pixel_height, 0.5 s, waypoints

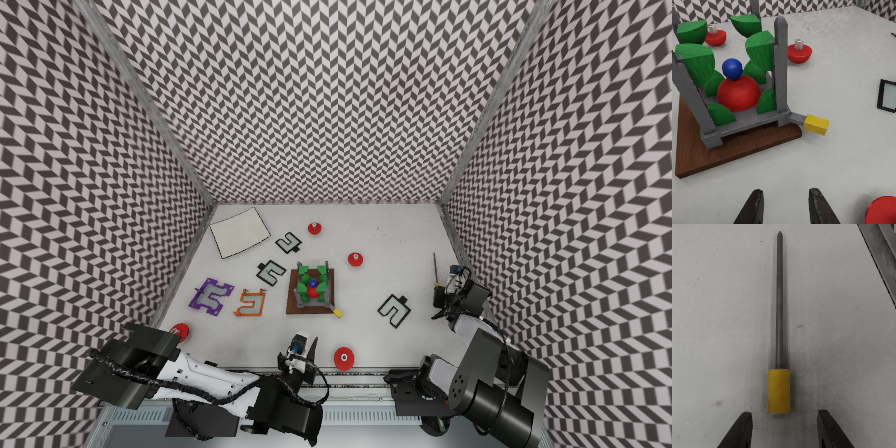R 375 760 315, 15 71 69, 98 0 -21, 38. L -79 687 142, 33 35 88, 94 -1 -35, 26. Camera 799, -1 77 63, 100 1 0

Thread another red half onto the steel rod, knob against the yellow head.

R438288010500500500501 L310340112500500500501
